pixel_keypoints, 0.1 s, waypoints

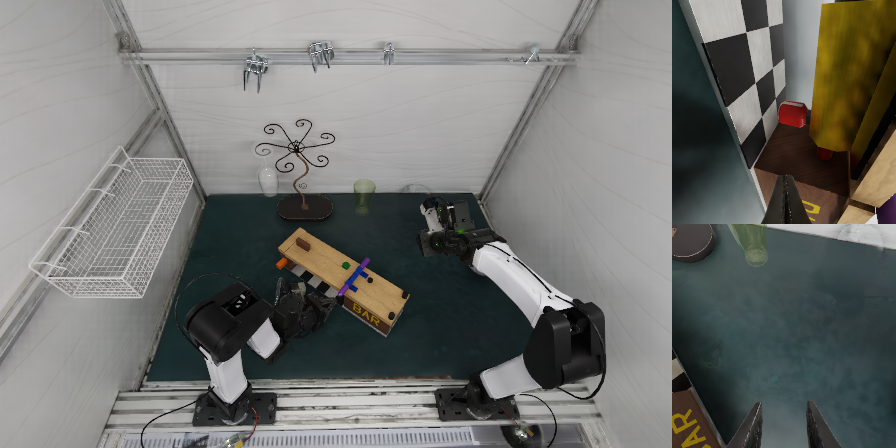R 263 47 890, -19 4 98, 96 -20 19, 31. L -11 233 901, 70 -26 67, 25 -79 -57, 0. Camera 887, 1 -65 -76

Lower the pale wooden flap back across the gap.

R610524500579527499597520501 L466642498497610497495616497
